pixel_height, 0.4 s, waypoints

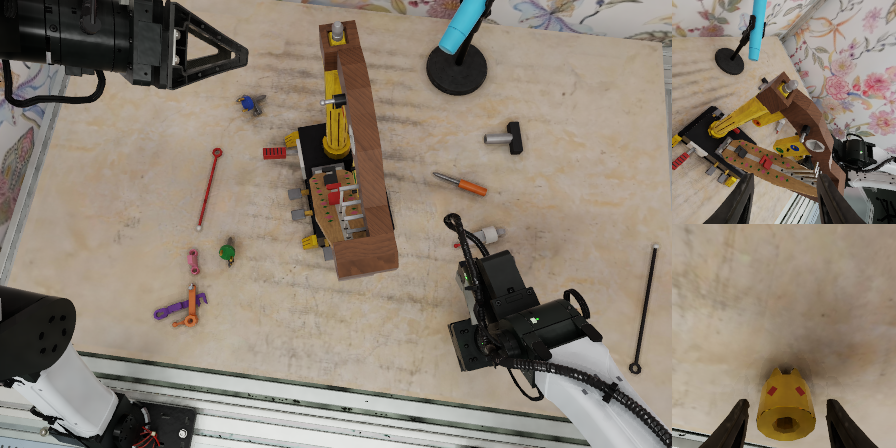R 214 735 5, 1 100 -2, 97 -1 24, 55. L -105 377 263, 85 50 17, 50 -66 -56, 44. Camera 764, -1 97 25, 100 1 0

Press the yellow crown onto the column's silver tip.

R475337024502500501501 L226054387500500500499
